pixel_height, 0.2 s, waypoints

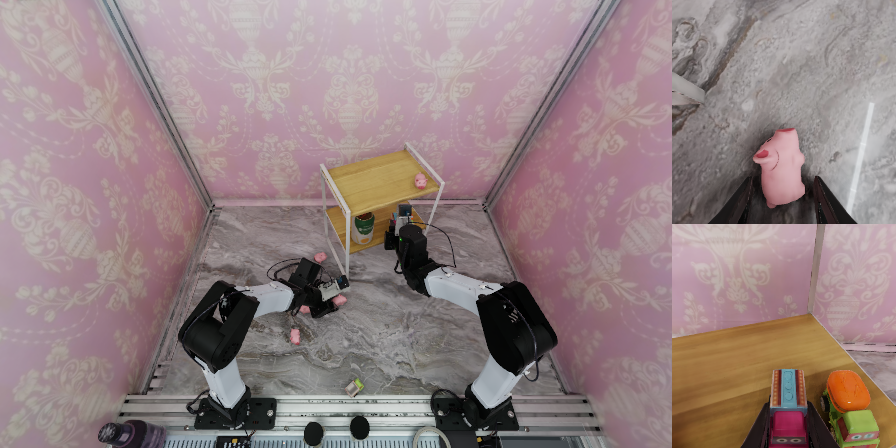R 184 714 585, -5 26 97, 100 -1 5, 27. L -18 889 401, 57 80 20, 32 1 -95, 45. Camera 906, -1 77 63, 100 1 0

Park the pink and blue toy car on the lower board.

R395226186498497499473 L334301018501498501501
